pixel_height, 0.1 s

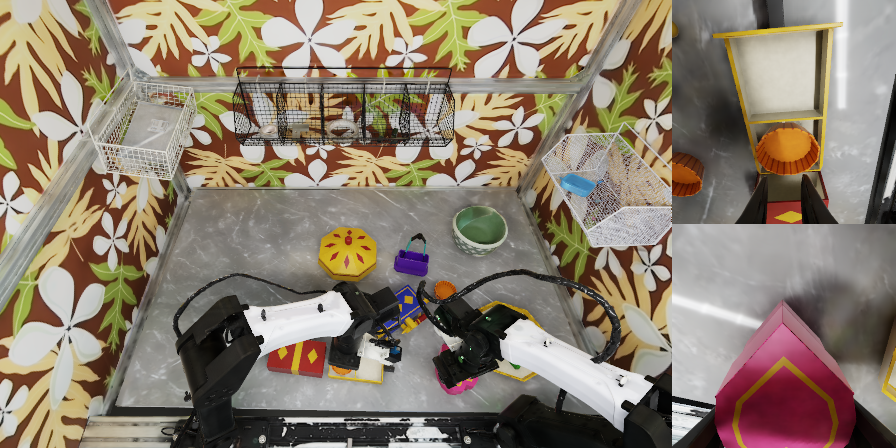R 275 839 243, 1 100 -2, 94 0 35, 77. L 20 825 276, -4 100 0, -20 -1 -98, 24. Camera 888, 0 78 63, 100 0 0

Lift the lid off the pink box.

R459369063502499500494 L345355063500500500499
